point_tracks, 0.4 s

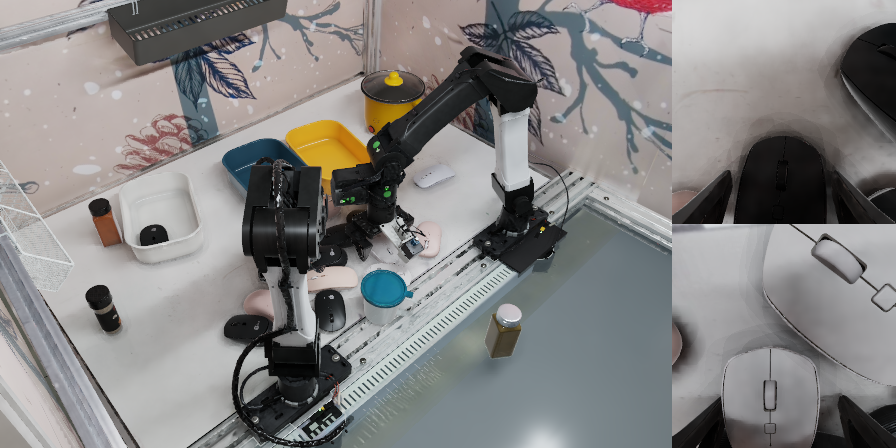R 91 49 1185, 0 73 68, -81 40 -43, 86. L -120 92 1138, -39 43 82, 74 -38 55, 76. Camera 859, -1 -73 -68
0: (381.5, 204.6, 1.103)
1: (396.9, 236.5, 1.208)
2: (359.0, 257.2, 1.162)
10: (296.9, 245.1, 1.040)
11: (296.1, 258.6, 1.165)
12: (259.0, 278.2, 1.112)

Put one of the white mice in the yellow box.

0: (383.7, 207.1, 1.112)
1: (392.7, 242.0, 1.208)
2: (369.5, 255.3, 1.180)
10: (295.9, 247.6, 1.047)
11: (289.7, 265.0, 1.162)
12: (264.9, 277.6, 1.126)
